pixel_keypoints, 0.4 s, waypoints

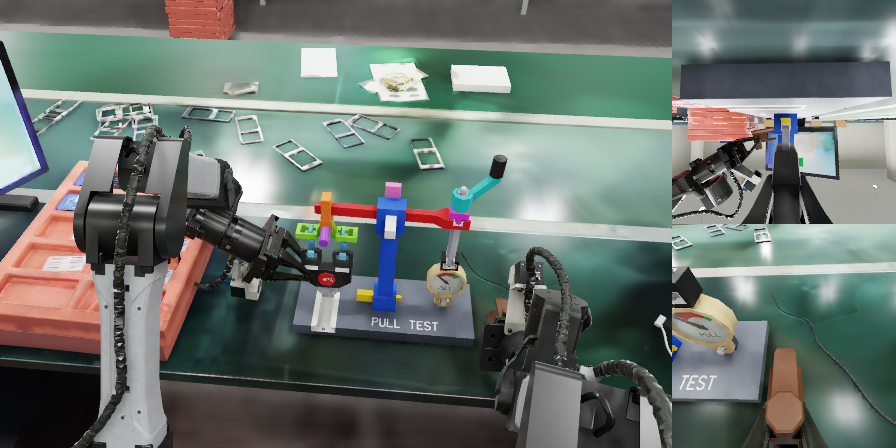R 241 144 831, 5 -19 98, 100 7 -4, 18. L -45 74 918, 86 45 25, 12 -64 76, 18. Camera 730, 0 -76 -64

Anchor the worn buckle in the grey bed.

R661705462639636463654638463 L403519500472563493471577508
